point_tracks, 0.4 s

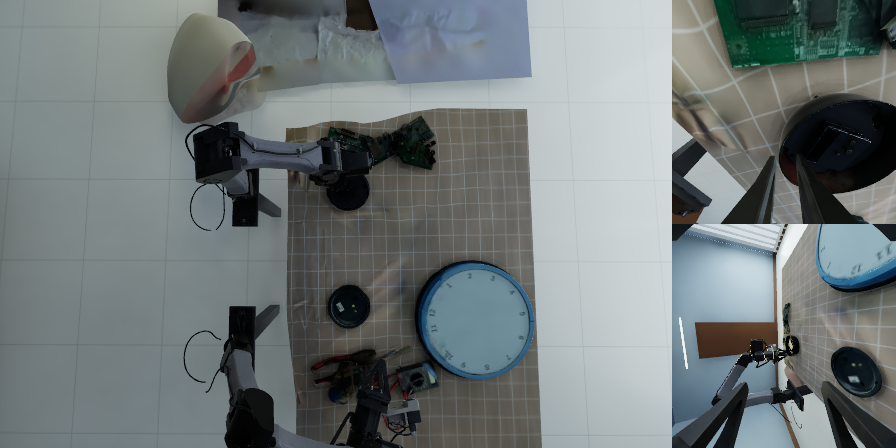R 103 336 758, 31 -86 40, -1 42 91, 80. L -18 -131 980, 0 8 100, 95 32 -2, 23. Camera 1027, 0 -8 -100
0: (365.4, 422.2, 0.710)
1: (382.4, 365.5, 0.713)
2: (376.8, 366.3, 0.804)
10: (329.5, 171.5, 0.861)
11: (336.9, 183.5, 0.980)
12: (323.5, 179.0, 0.981)

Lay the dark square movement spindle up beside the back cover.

0: (365.4, 422.2, 0.710)
1: (382.4, 365.6, 0.713)
2: (376.8, 366.3, 0.804)
10: (353.7, 165.0, 0.832)
11: (354.3, 187.3, 0.947)
12: (338.4, 175.7, 0.949)
